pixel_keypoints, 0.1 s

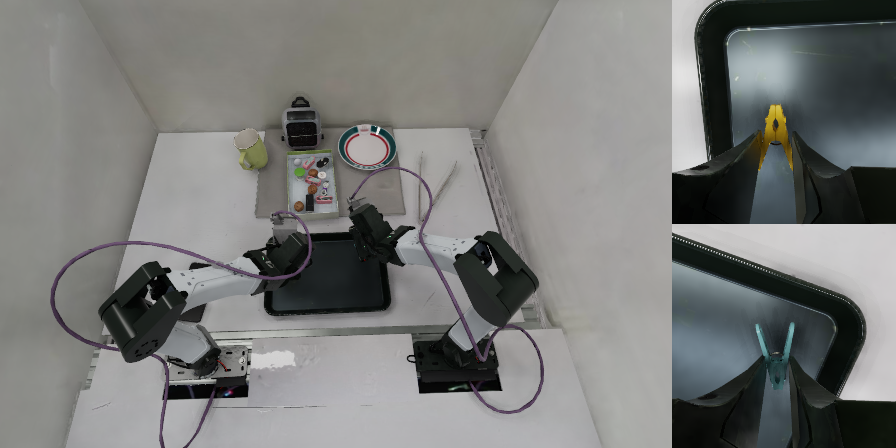R 79 70 1031, -22 -7 97, 93 -32 19, 18. L -132 111 994, -2 -19 98, 100 1 2, 22. Camera 969, 1 -50 -87

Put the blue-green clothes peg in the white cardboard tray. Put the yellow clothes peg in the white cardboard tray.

R545524475522522475529517474 L437561480452542480445539483
